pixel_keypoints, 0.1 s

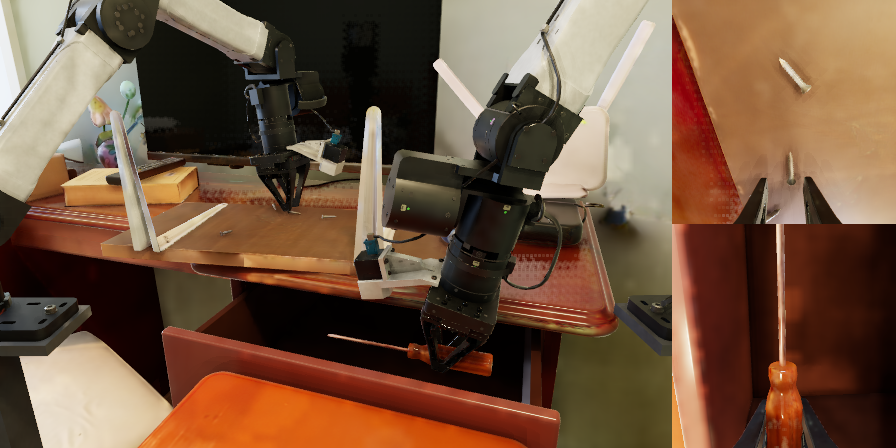R 115 141 513, -17 89 43, 37 -35 86, 23. L -79 -38 817, 15 96 26, -40 29 -87, 28. Camera 464, -2 -95 -31

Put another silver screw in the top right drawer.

R637608544599746557602729518 L442370502446480498461469504
